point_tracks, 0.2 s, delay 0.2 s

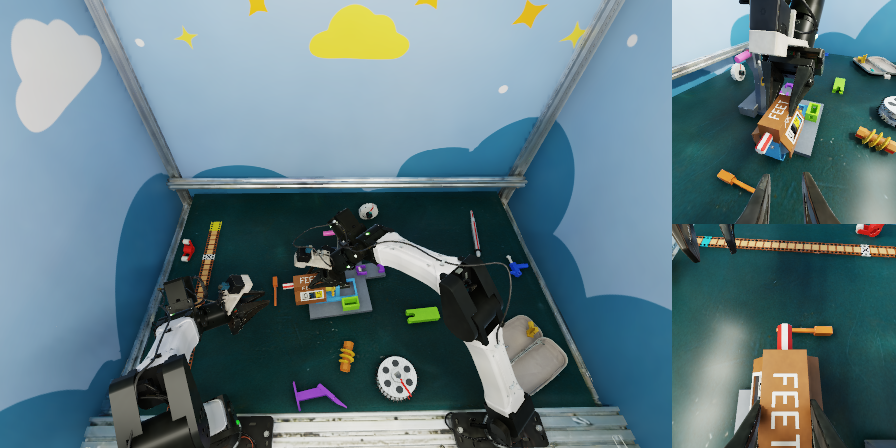R -64 148 905, -72 52 46, -15 -76 63, 35. L -181 182 827, 82 -20 54, 51 68 -52, 23. Camera 906, 2 -63 -78
0: (344.8, 258.3, 0.850)
1: (313.1, 288.6, 0.888)
2: (311.0, 270.8, 0.923)
10: (211.9, 315.7, 0.762)
11: (265.4, 305.8, 0.816)
12: (258.3, 291.7, 0.839)

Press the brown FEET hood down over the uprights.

0: (353.7, 253.4, 0.838)
1: (322.5, 288.3, 0.871)
2: (319.0, 264.0, 0.918)
10: (211.9, 315.6, 0.763)
11: (265.4, 305.7, 0.816)
12: (258.3, 291.7, 0.839)
